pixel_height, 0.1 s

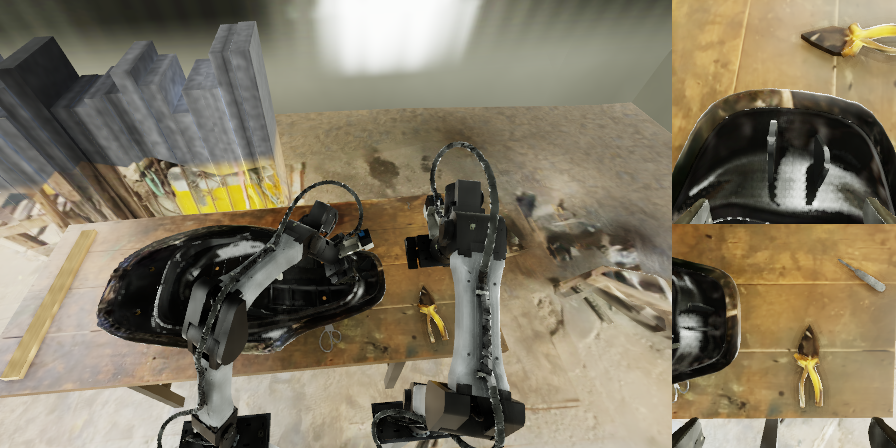R 194 593 392, -3 90 44, 100 -1 8, 93. L 25 745 463, 63 77 10, 18 -2 -98, 85. Camera 892, -2 77 63, 100 3 0

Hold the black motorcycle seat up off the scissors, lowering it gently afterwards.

L356265153501504496499
